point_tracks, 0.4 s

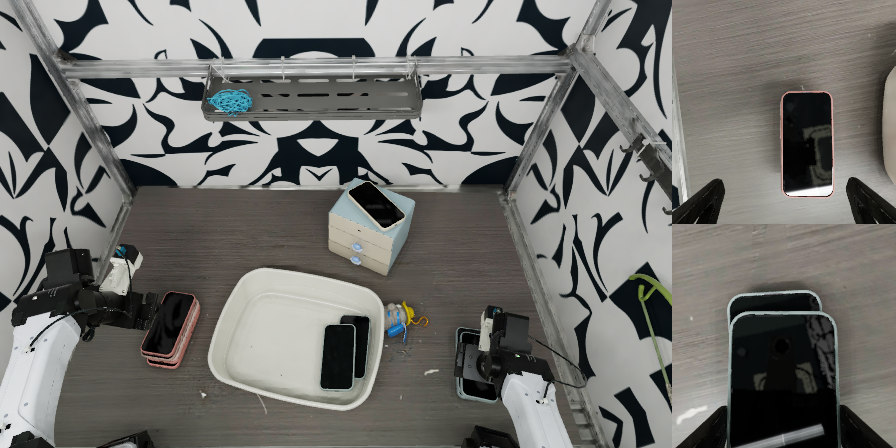R 306 298 863, 7 27 96, 98 17 -12, 74. L -406 164 818, 4 16 99, 99 15 -7, 90. Camera 910, 0 -62 -78
0: (496.5, 367.2, 0.748)
1: (456.8, 358.9, 0.868)
2: (501.8, 368.1, 0.857)
10: (98.3, 307.5, 0.699)
11: (161.3, 309.5, 0.814)
12: (109.5, 300.8, 0.821)

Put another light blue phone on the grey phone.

0: (497.4, 361.3, 0.752)
1: (466.5, 348.2, 0.873)
2: (491.8, 352.3, 0.868)
10: (99.8, 308.7, 0.703)
11: (162.5, 311.5, 0.817)
12: (110.9, 303.0, 0.825)
